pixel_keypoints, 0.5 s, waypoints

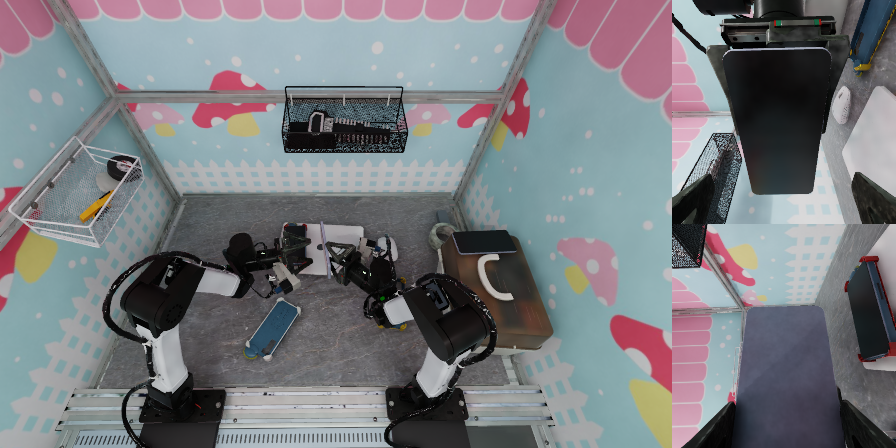R -18 84 857, -76 -50 42, 0 64 77, 75. L -81 81 861, 98 -16 14, -1 64 77, 100. Camera 896, 1 -63 -78

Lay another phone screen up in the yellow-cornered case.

R522584494488537497488562488 L431552500473559504471522496
